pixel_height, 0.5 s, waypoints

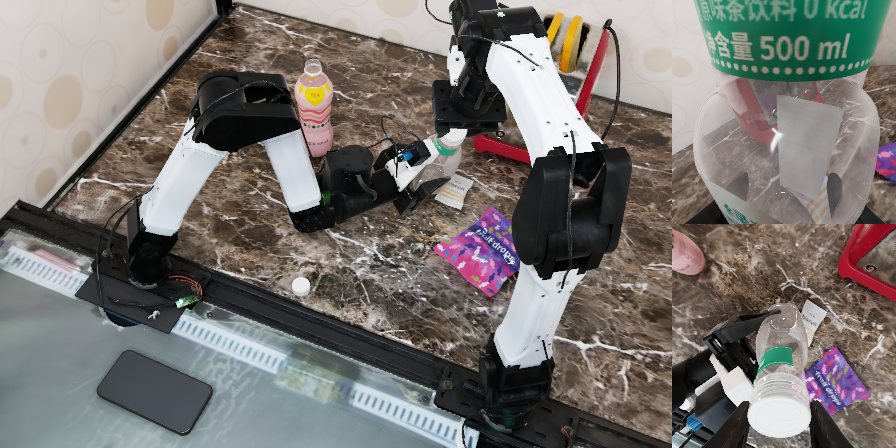R 182 706 742, -7 95 32, 100 6 4, 40. L 168 838 789, 86 5 50, 46 33 -83, 58. Camera 929, 0 79 62, 100 0 0

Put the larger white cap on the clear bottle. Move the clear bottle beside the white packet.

R455127224496583529517 L433165091500498500460
